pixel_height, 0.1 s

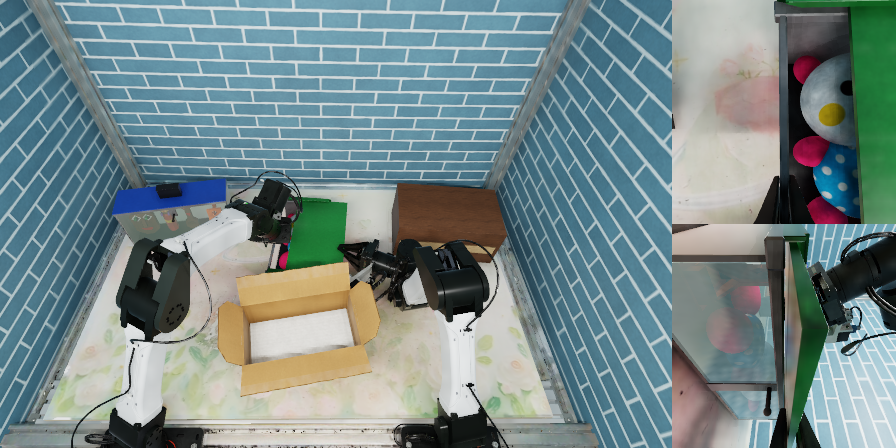R 35 788 569, -91 1 41, -1 -100 0, 4. L -145 794 624, 4 85 52, 100 0 -7, 6. Camera 875, 2 77 64, 100 -2 0

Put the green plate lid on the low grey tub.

R339249087500501501496 L276233081500500500494
